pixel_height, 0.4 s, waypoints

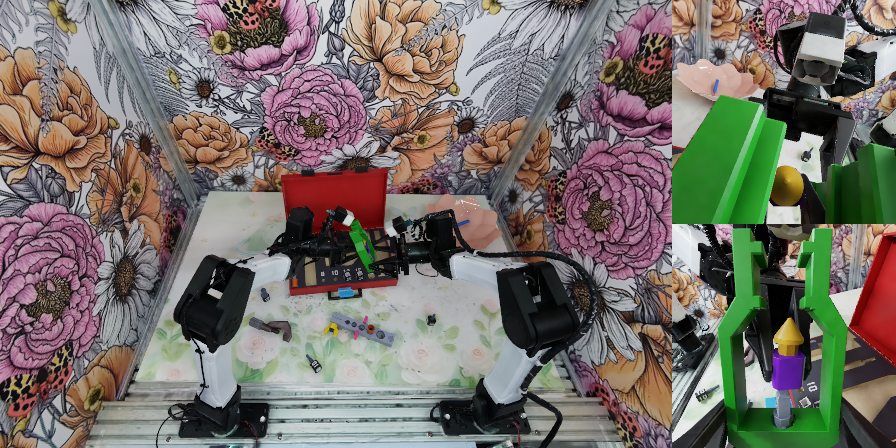R 107 705 490, -98 19 4, 8 21 97, 76. L 75 684 499, 99 15 5, 10 -35 -93, 21. Camera 881, 1 76 65, 100 -1 0

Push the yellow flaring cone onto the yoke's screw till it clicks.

R374256174499500499458 L363250193502500501479
